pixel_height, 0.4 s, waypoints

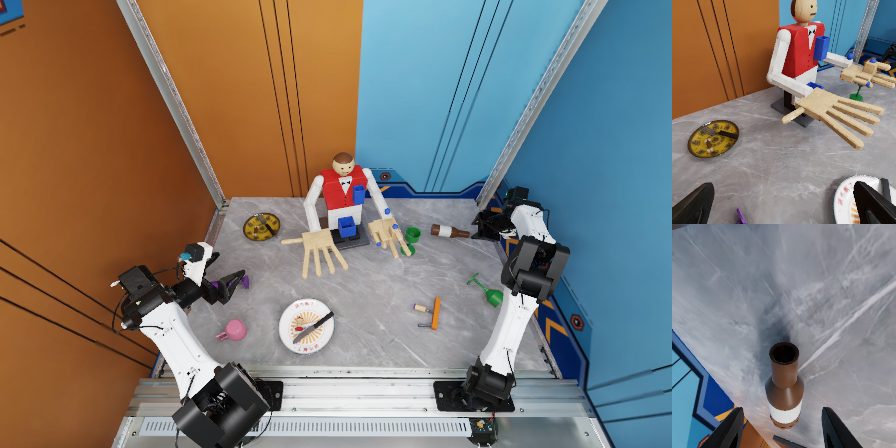R 512 809 645, -23 87 43, -20 39 -90, 52. L -281 605 373, 55 26 79, 82 0 -57, 94. Camera 885, -1 77 64, 100 1 0

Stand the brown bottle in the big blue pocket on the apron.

R469233049500499501499 L227264285501500499500
